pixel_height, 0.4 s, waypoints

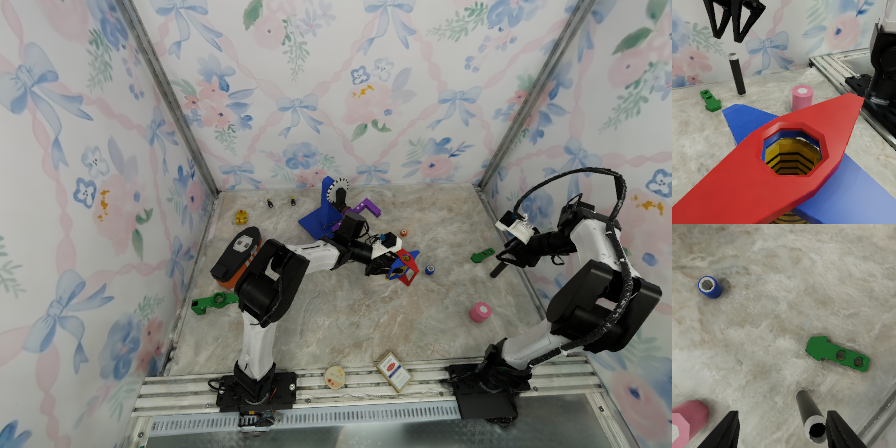R 506 693 448, -35 86 37, 71 -1 70, 51. L 187 708 410, 94 27 -20, -20 1 -98, 29. Camera 859, 1 78 62, 100 -1 0

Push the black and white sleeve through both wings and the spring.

R519254167491510493501 L399266150499501500471
